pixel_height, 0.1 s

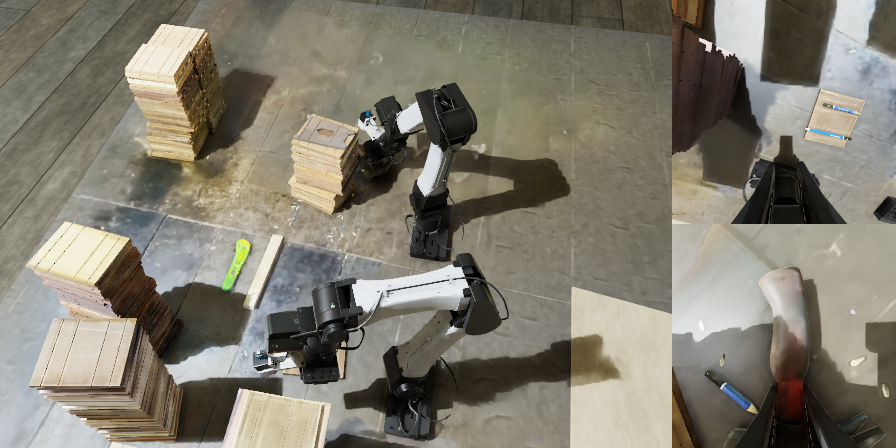R 102 1171 1170, -34 86 37, 84 10 54, 27. L -49 1004 423, -16 99 -2, -15 0 99, 23. Camera 1193, 0 79 62, 100 0 0

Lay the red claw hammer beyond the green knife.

R372156028499500499473 L312373188500500500501
